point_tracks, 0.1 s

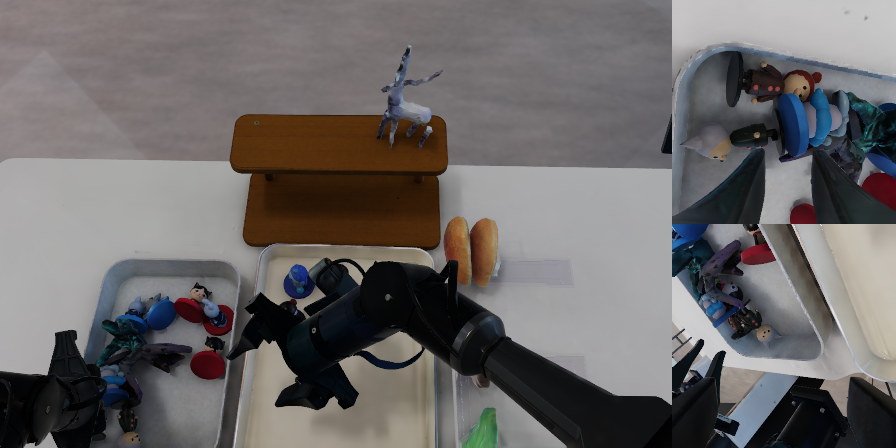R -81 165 741, -66 46 59, 67 73 18, 68. L -287 209 789, -1 24 97, -19 -96 23, 24. Camera 866, -4 -53 -85
0: (334.7, 333.4, 0.670)
1: (236.1, 345.4, 0.734)
2: (290.3, 399.8, 0.749)
10: (53.2, 403.7, 0.672)
11: (91.7, 382.3, 0.794)
12: (95.6, 419.9, 0.784)

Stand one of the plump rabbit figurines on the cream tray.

0: (334.8, 333.3, 0.670)
1: (235.8, 345.1, 0.733)
2: (290.7, 399.9, 0.749)
10: (63.8, 403.4, 0.701)
11: (99.1, 378.2, 0.822)
12: (103.9, 413.2, 0.815)
